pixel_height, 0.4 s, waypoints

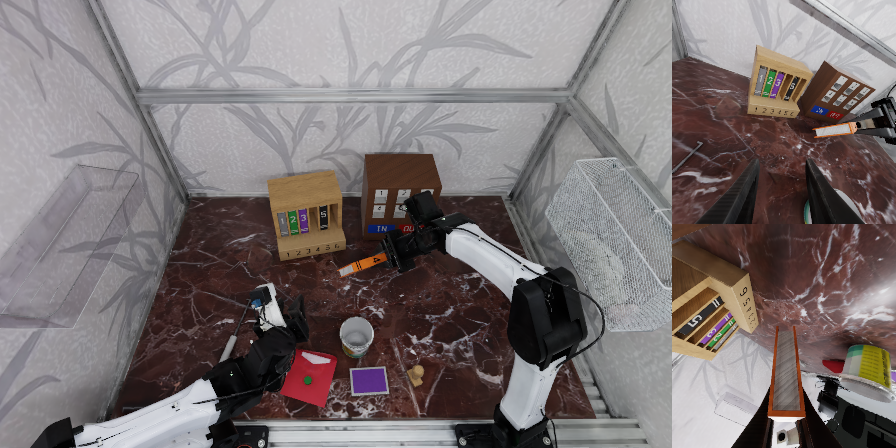R 96 738 495, -70 70 10, 34 46 -82, 22. L -102 712 366, 13 26 96, 93 -37 -2, 46. Camera 889, 0 77 64, 100 0 0

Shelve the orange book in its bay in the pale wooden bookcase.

R369253164527492490478 L264320136482510529499
